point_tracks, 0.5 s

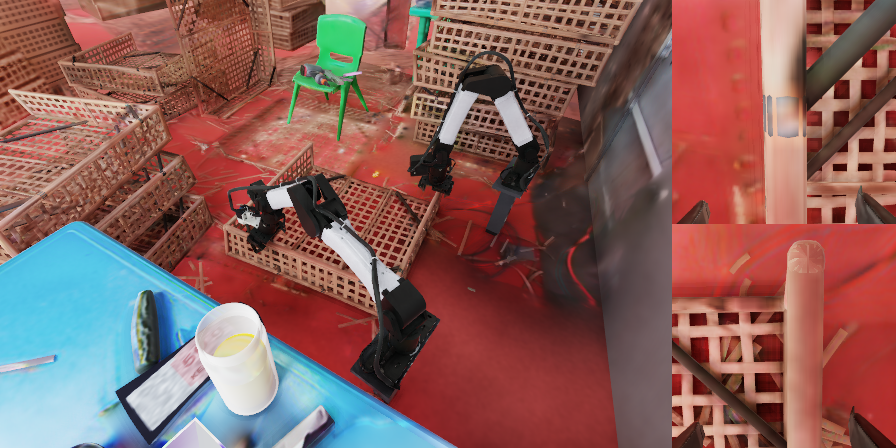R 385 -125 1376, 16 45 88, 90 31 -32, 76. L -247 62 1190, -32 57 76, 45 -61 65, 76. Camera 738, 0 -72 -69
0: (437.3, 174.5, 1.271)
1: (422.6, 188.7, 1.391)
2: (446.7, 195.5, 1.360)
10: (269.2, 222.0, 1.100)
11: (271.1, 233.6, 1.221)
12: (254.5, 251.9, 1.159)

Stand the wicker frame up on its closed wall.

0: (439.4, 174.2, 1.274)
1: (434.8, 191.0, 1.382)
2: (439.8, 192.3, 1.376)
10: (269.0, 221.5, 1.099)
11: (264.5, 240.0, 1.196)
12: (261.0, 243.8, 1.183)
